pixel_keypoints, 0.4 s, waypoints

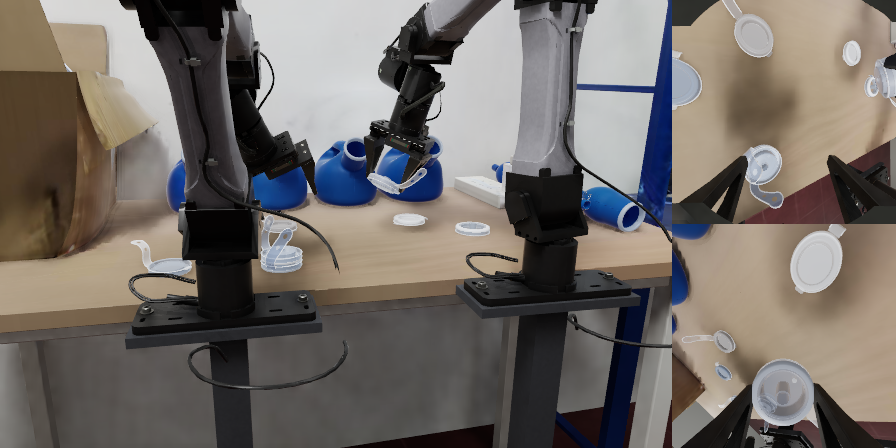R 90 -81 937, -29 88 38, 86 42 -31, 61. L -79 -40 826, 36 70 62, 90 -42 -5, 89. Camera 276, 0 -96 -26

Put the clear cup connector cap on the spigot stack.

R575319512522392493549422482 L406360536484380528440460542
